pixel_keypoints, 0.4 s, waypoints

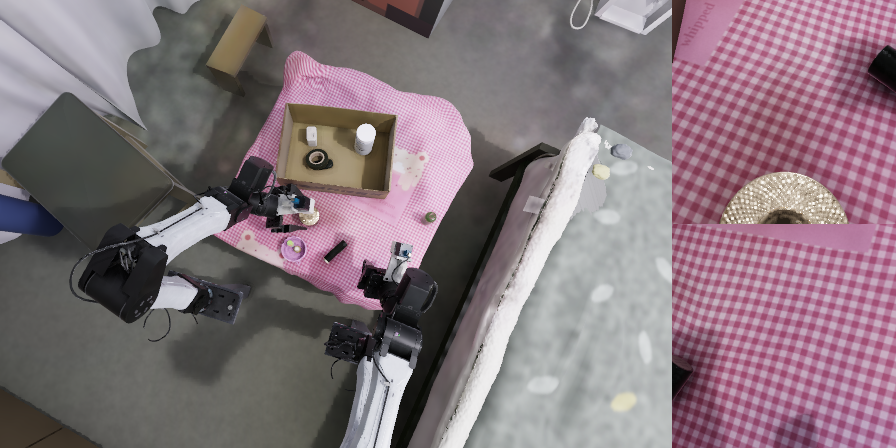R 110 105 834, -11 -46 88, 95 20 23, 77. L -85 -26 886, 74 17 65, -9 98 -16, 73. Camera 930, 0 -16 -99

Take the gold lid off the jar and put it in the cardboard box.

R557611500525559499563569501 L432472512469513514473459514
